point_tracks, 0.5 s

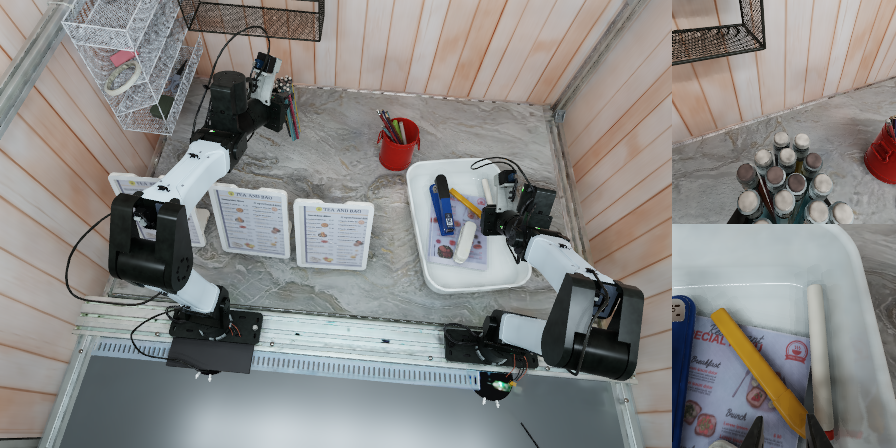R 378 -30 981, -5 -28 96, 100 -3 4, 25. L -116 -284 887, 47 -57 67, 87 45 -23, 31. Camera 921, 2 -46 -89
0: (513.4, 225.9, 0.866)
1: (481.2, 212.0, 0.980)
2: (499.2, 211.5, 0.982)
10: (250.2, 117.1, 0.807)
11: (293.2, 100.1, 0.882)
12: (274.0, 91.5, 0.893)

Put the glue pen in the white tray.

0: (513.4, 225.5, 0.866)
1: (481.5, 211.2, 0.980)
2: (499.2, 210.7, 0.981)
10: (250.2, 117.0, 0.807)
11: (287.3, 97.5, 0.885)
12: (279.8, 94.1, 0.890)
